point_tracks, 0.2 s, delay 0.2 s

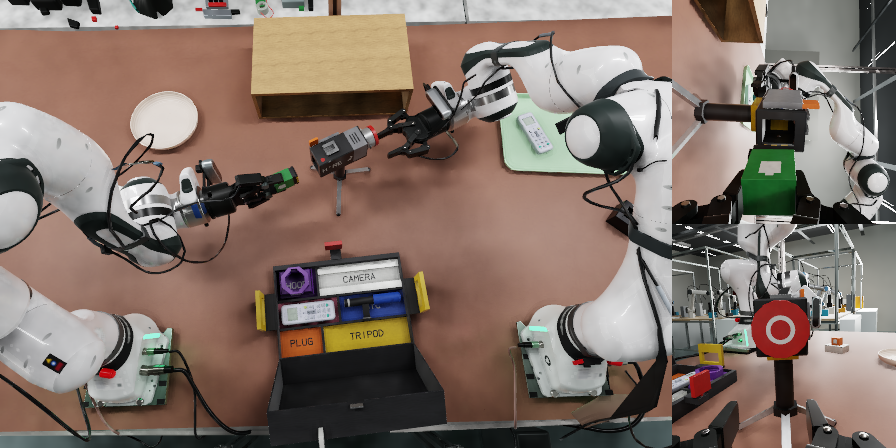R 128 -205 1044, -89 45 -10, -46 -84 30, 56. L -134 -97 947, 95 -29 10, -1 -36 -93, 39. Camera 1048, 0 -33 -94
0: (425.0, 125.9, 1.056)
1: (392.4, 156.9, 1.032)
2: (377.9, 134.1, 1.055)
10: (229.7, 197.3, 0.934)
11: (277.6, 177.1, 0.919)
12: (281.1, 188.4, 0.974)

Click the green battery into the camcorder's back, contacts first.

0: (421.4, 126.3, 1.064)
1: (389.0, 157.4, 1.043)
2: (374.8, 134.9, 1.065)
10: (231.2, 195.5, 0.935)
11: (279.8, 178.0, 0.939)
12: (281.0, 181.8, 0.958)
